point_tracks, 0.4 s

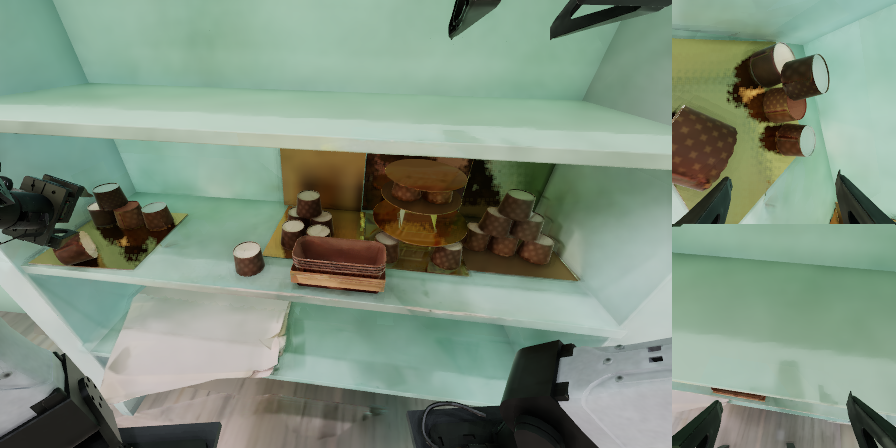R 155 -178 240, -4 -1 100, 100 -2 4, 92. L -503 -21 529, -15 -2 99, 34 -94 4, 71. Camera 402, 2 -83 -56
0: (696.7, -177.1, 0.120)
1: (449.1, 21.6, 0.238)
2: (572.8, 22.3, 0.242)
10: (15.0, 211.1, 0.410)
11: (86.2, 191.0, 0.530)
12: (68.8, 235.1, 0.527)

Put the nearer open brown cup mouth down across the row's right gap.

0: (697.2, -177.8, 0.120)
1: (449.2, 21.1, 0.238)
2: (573.0, 22.0, 0.242)
10: (-13.1, 199.9, 0.391)
11: (60.8, 186.3, 0.513)
12: (54.6, 234.6, 0.505)
